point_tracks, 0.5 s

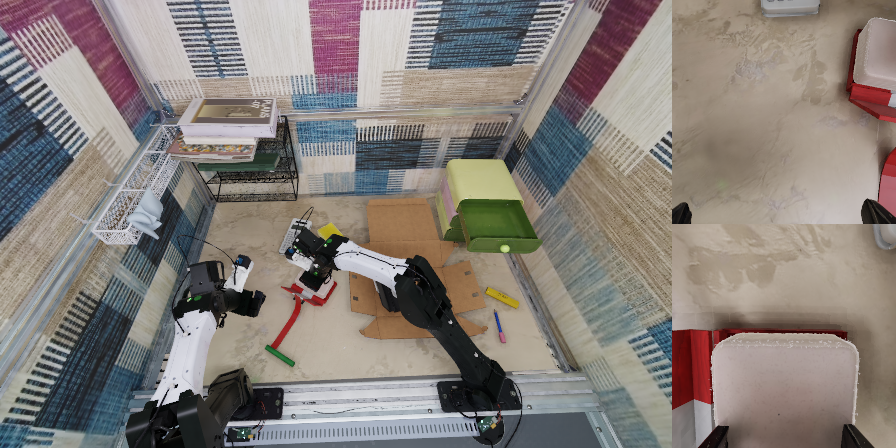R -76 179 939, -27 47 84, 49 -69 54, 59. L -257 204 831, 20 9 98, 95 22 -22, 94. Camera 883, -3 -63 -78
0: (321.3, 266.0, 0.838)
1: (306.5, 288.3, 0.917)
2: (319.2, 269.3, 0.960)
10: (223.7, 301.0, 0.714)
11: (265.3, 299.4, 0.819)
12: (230.8, 288.7, 0.844)

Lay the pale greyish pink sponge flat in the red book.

0: (321.8, 266.9, 0.841)
1: (305.5, 292.3, 0.915)
2: (321.8, 268.0, 0.969)
10: (223.7, 300.9, 0.714)
11: (265.4, 299.3, 0.819)
12: (230.8, 288.7, 0.844)
